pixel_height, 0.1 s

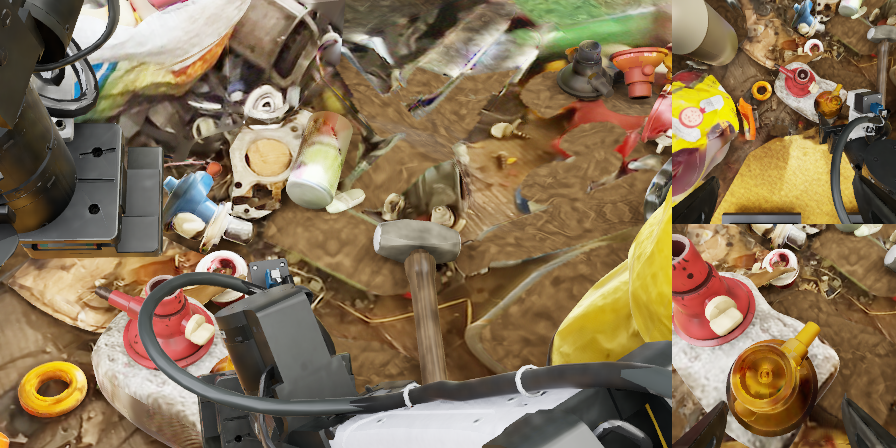R -19 637 464, -19 68 71, 97 1 25, 79. L -145 387 391, -2 88 48, 100 -1 7, 92. Camera 735, 4 69 73, 100 -6 0

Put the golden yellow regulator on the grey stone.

R260338158507500504499 L055233348500500500500
